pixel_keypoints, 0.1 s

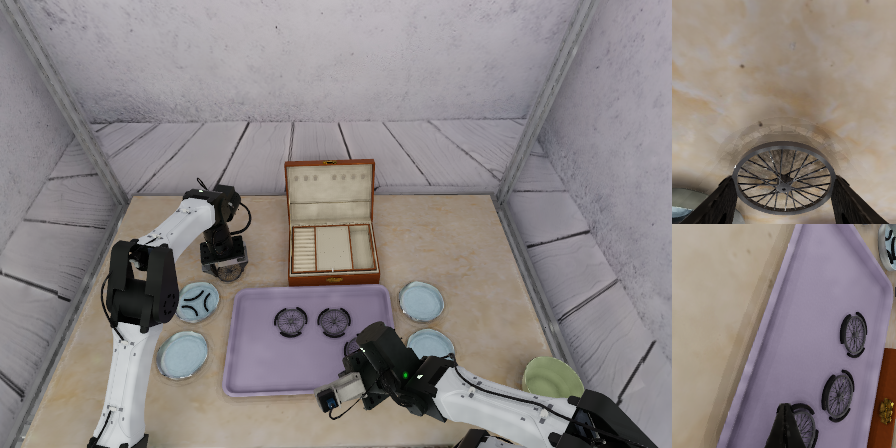R 16 306 804, -57 26 78, -33 -94 8, 0. L -276 118 1021, -1 67 75, 96 -19 18, 64. Camera 869, 1 -66 -75

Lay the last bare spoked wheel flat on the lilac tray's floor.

R547727500510731500506717500 L382515463407554469377568464
